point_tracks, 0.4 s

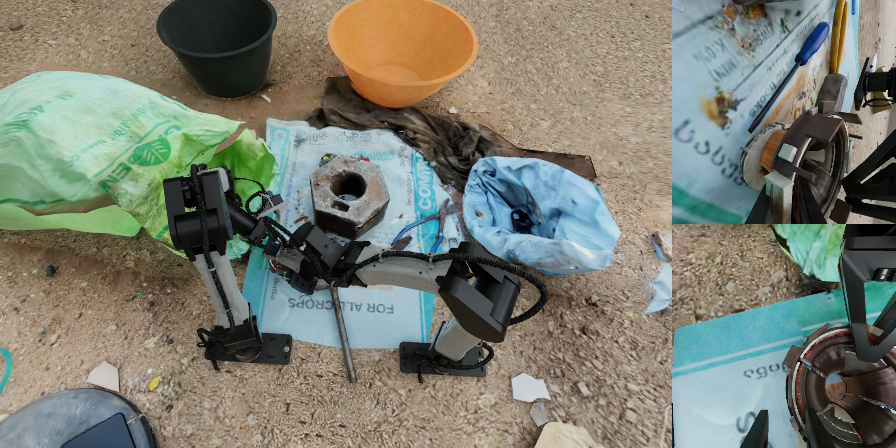R -116 120 868, -63 22 74, 30 -81 50, 25. L -153 61 929, 73 57 38, 47 -2 -88, 17. Camera 894, 2 -50 -87
0: (317.9, 266.8, 0.779)
1: (285.0, 281.8, 0.856)
2: (291.8, 265.4, 0.879)
10: (239.1, 220.7, 0.884)
11: (279.7, 247.6, 0.913)
12: (275.1, 247.0, 0.946)

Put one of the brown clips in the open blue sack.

0: (311.4, 264.4, 0.783)
1: (278.9, 278.4, 0.861)
2: (285.9, 262.4, 0.883)
10: (239.1, 220.8, 0.884)
11: (279.2, 247.8, 0.916)
12: (275.4, 247.3, 0.942)
